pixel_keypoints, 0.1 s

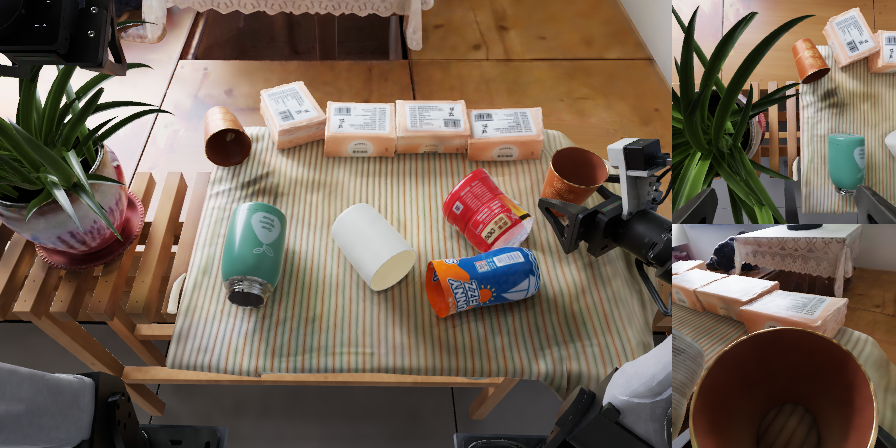R 331 -44 662, -46 -52 72, 88 -37 29, 92. L -251 -151 442, 5 15 99, 100 1 -5, 92. Camera 562, -2 -59 -81

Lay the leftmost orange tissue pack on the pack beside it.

R839530442722480448779433447 L199156621329257596221267586
